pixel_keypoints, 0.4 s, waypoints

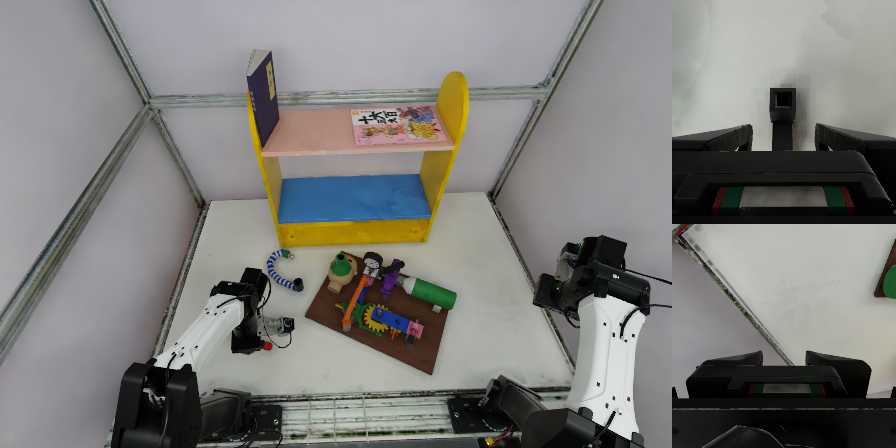R 488 174 704, 24 31 92, -89 -31 34, 42. L -231 309 808, -14 65 75, -17 -76 63, 46. Camera 877, -2 -65 -76

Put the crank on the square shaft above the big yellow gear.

R736605500729622498695604502 L417654539420659537419701532
